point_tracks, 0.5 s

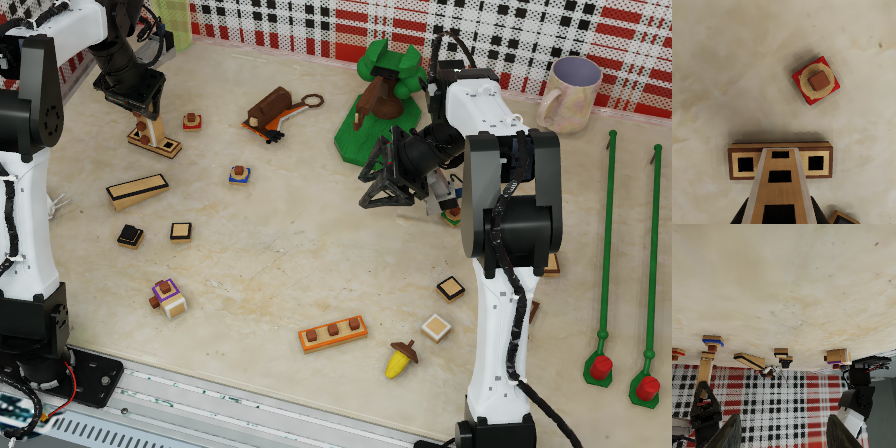R 46 -51 1122, -71 45 55, 0 77 -63, 50. L -323 -192 1287, 11 45 89, 90 34 -28, 31. Camera 952, 0 -64 -77
0: (429.6, 148.6, 1.056)
1: (366.4, 172.1, 1.144)
2: (367.5, 207.1, 1.100)
10: (120.7, 66.6, 1.181)
11: (158.7, 115.7, 1.280)
12: (133.9, 106.6, 1.295)

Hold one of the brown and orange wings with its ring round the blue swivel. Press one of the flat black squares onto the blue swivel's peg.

0: (458.7, 138.9, 1.058)
1: (401.0, 161.5, 1.158)
2: (413.7, 201.8, 1.130)
10: (118.5, 61.7, 1.172)
11: (162.6, 113.5, 1.268)
12: (126.6, 100.4, 1.289)
